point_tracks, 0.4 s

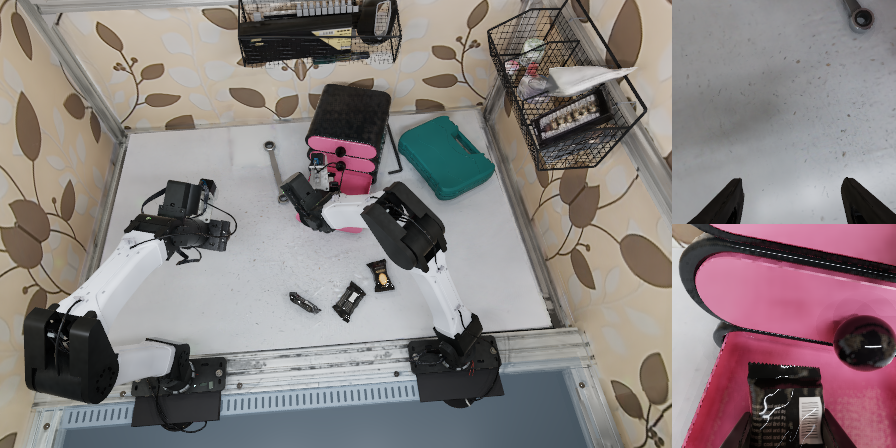R -26 -103 1112, 16 -45 88, 98 1 -17, 37. L -289 20 964, 10 3 99, 98 16 -10, 64. Camera 969, -1 -50 -87
0: (317.5, 204.2, 1.007)
1: (316.1, 185.9, 1.117)
2: (336.7, 185.9, 1.107)
10: (189.7, 232.0, 0.845)
11: (229.9, 235.4, 0.960)
12: (195.7, 229.5, 0.968)

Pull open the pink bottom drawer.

0: (320.0, 200.2, 1.038)
1: (319.4, 181.3, 1.146)
2: (338.1, 181.5, 1.136)
10: (189.8, 231.5, 0.845)
11: (230.5, 235.0, 0.960)
12: (196.3, 229.2, 0.969)
